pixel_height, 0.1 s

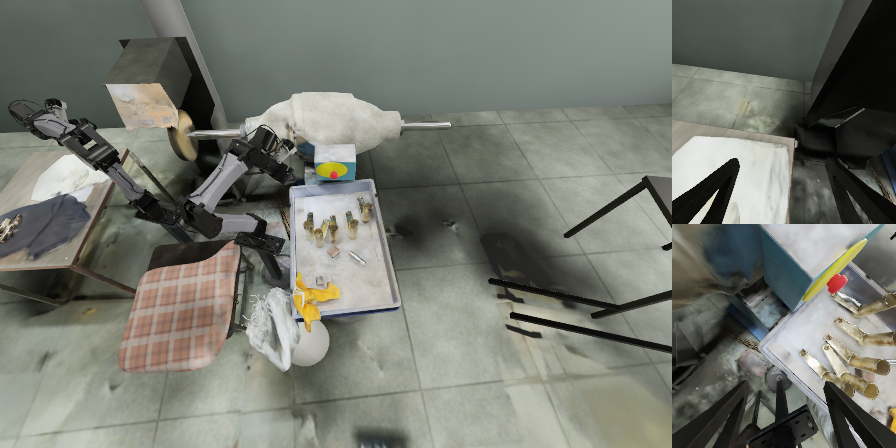R -195 785 717, 42 84 35, 74 -9 -67, 81. L -1088 747 945, -12 57 81, 98 -7 19, 92. Camera 1027, 0 85 53, 100 0 0

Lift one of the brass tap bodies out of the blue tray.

R293183231509533487499 L069132290503477505500
